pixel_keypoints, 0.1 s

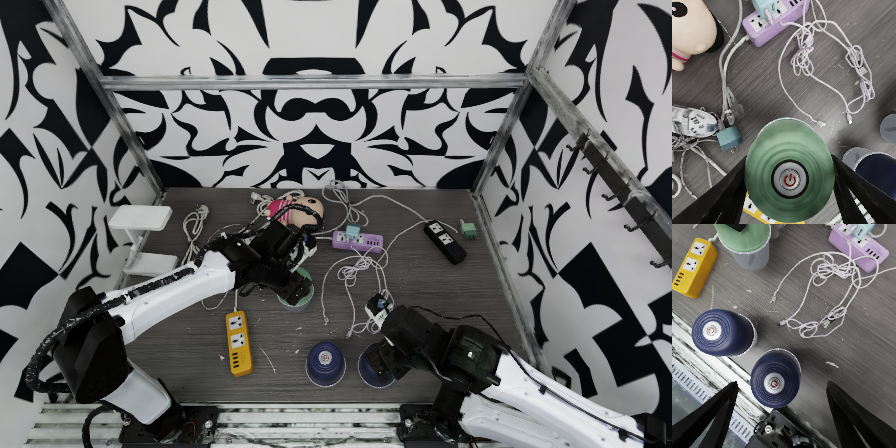R 105 256 715, -33 22 92, 79 -47 40, 89. L -104 142 825, 28 32 91, 74 53 -41, 81. Camera 883, 1 -63 -78

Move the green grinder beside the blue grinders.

R583673508533691507572643508 L427583441466612447443576447
